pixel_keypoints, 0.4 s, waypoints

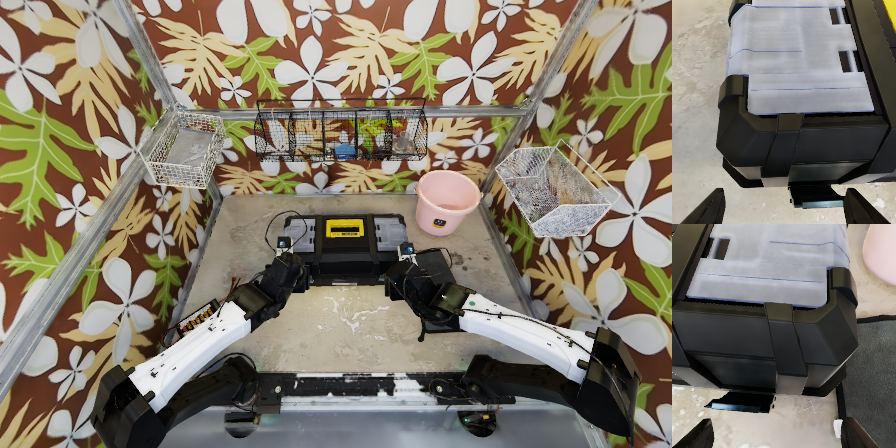R 185 149 788, -4 -15 99, 100 -9 3, 69. L -126 130 788, 6 -19 98, 100 0 -6, 69. Camera 874, -2 -62 -78

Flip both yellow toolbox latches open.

R579601490550578492583574490 L445598503471576505438574502
